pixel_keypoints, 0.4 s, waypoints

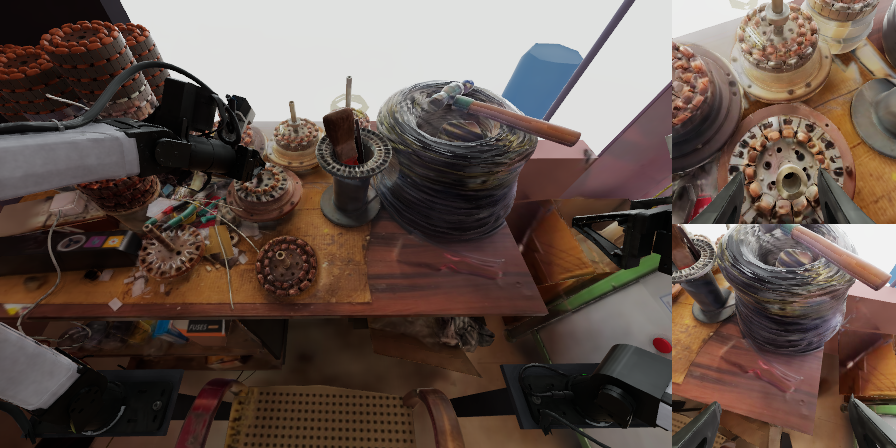R 352 -11 346, -20 -27 94, 97 -21 15, 90. L -187 -135 598, 30 -12 95, 91 33 -24, 51. Camera 549, 1 -59 -81

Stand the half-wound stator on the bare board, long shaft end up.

R908541451751498460825470468 L377395498429411499405398497
